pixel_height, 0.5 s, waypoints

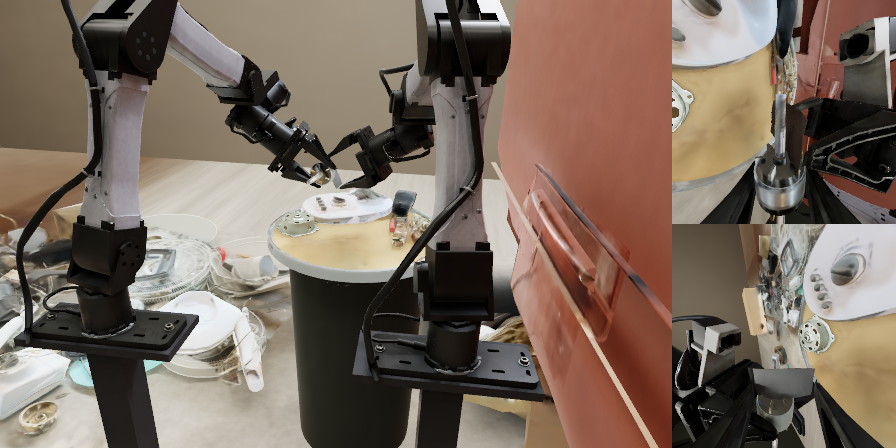R 5 267 917, -81 50 31, 47 86 -17, 59. L -25 264 888, 79 61 -7, 60 -79 -7, 42. Camera 404, 0 38 92, 100 0 0

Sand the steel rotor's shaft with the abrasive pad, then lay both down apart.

R360156162501489496459 L320173138502497502458
